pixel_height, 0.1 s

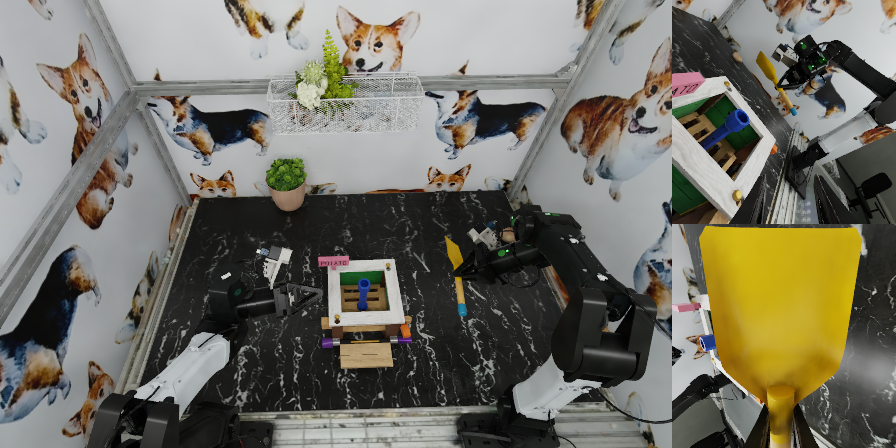R 287 715 442, -70 70 9, 70 71 -4, 15. L -52 662 367, 97 8 23, 20 -80 -57, 35. Camera 891, -1 76 64, 100 1 0

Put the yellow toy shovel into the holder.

R448270198503499517485 L319284248491498494499
